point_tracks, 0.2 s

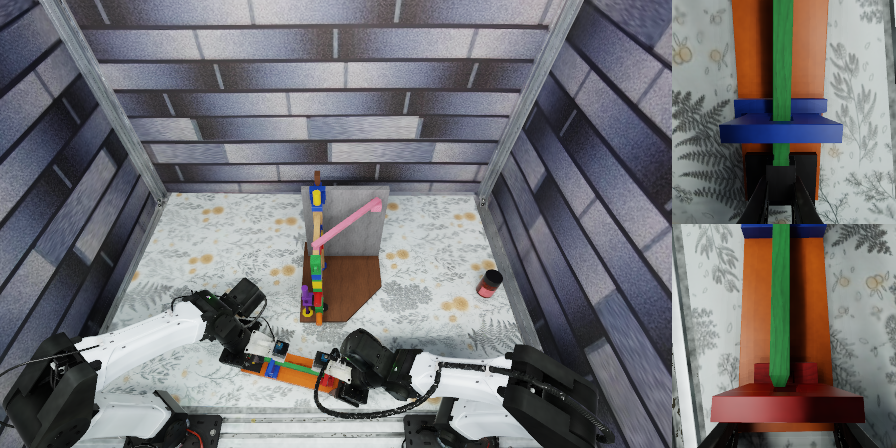R 3 373 810, -56 42 71, 23 -75 62, 66. L -194 319 816, 24 66 72, -25 75 -61, 17. Camera 875, 0 -64 -77
0: (368.7, 374.0, 0.724)
1: (333.0, 398.2, 0.783)
2: (341.1, 361.1, 0.836)
10: (233.5, 334.9, 0.730)
11: (253.1, 363.4, 0.805)
12: (259.0, 348.2, 0.827)

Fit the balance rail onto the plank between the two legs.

0: (373.1, 378.1, 0.730)
1: (342.6, 394.3, 0.804)
2: (346.7, 375.1, 0.832)
10: (236.7, 335.2, 0.733)
11: (256.7, 360.5, 0.812)
12: (259.8, 352.4, 0.824)
